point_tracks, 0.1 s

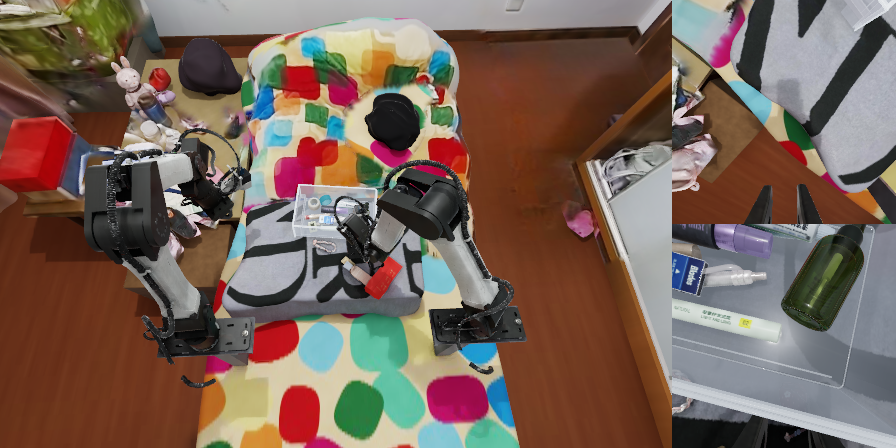R 74 55 1070, -8 -4 100, 98 -16 8, 27. L -297 -30 956, 16 37 92, 67 64 -37, 16. Camera 996, 0 -48 -88
0: (367.3, 246.2, 0.951)
1: (352.9, 243.2, 1.068)
2: (367.9, 240.8, 1.072)
10: (204.6, 193.1, 0.846)
11: (230.4, 217.1, 0.949)
12: (222.9, 208.6, 0.963)

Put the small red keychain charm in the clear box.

0: (367.5, 246.8, 0.957)
1: (353.1, 244.0, 1.074)
2: (368.3, 241.5, 1.078)
10: (204.7, 193.1, 0.846)
11: (230.3, 217.2, 0.949)
12: (222.9, 208.7, 0.962)
